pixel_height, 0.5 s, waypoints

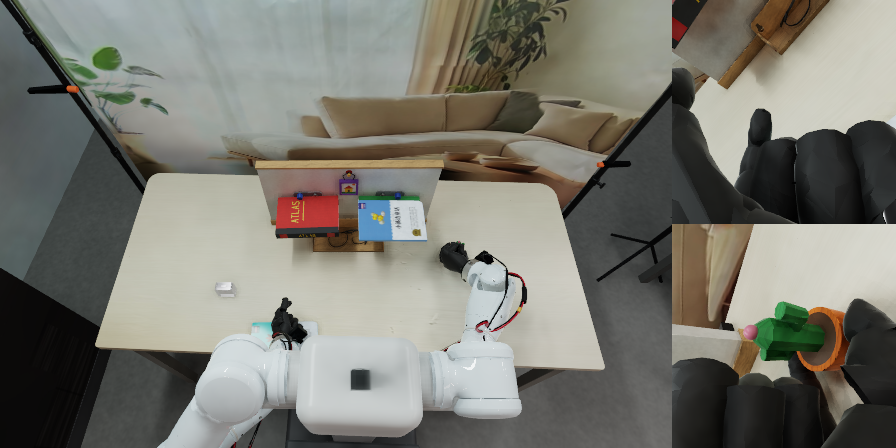R 391 1247 663, 39 68 63, 85 0 -53, 38, tips -11 -128 196, -10 -175 193, -20 -127 109, -5 -129 101, 11 -124 92. L -161 1168 441, 4 -18 98, 6 98 18, 45, tips -33 108 192, -32 161 189, -34 122 110, -15 126 104, -3 128 97. Camera 1277, -2 85 52, 100 2 0

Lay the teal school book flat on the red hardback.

R456248031500500500491t499500500i500500500 L280368057467517510497t501501500i500500500l500500500
